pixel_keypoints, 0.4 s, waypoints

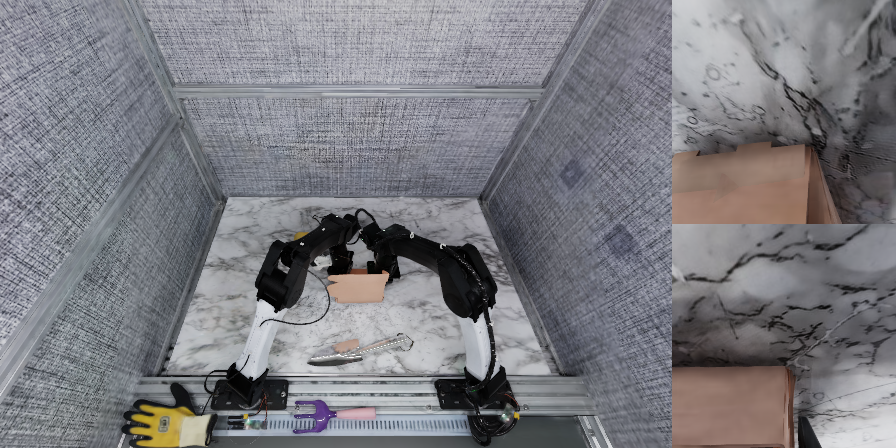R 150 204 953, -1 68 73, 100 -1 3, 15. L 30 187 960, 17 76 63, 31 -65 69, 3. Camera 881, 0 -64 -77

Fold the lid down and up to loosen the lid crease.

R548558501536590499550589501 L502534448509566458503577452
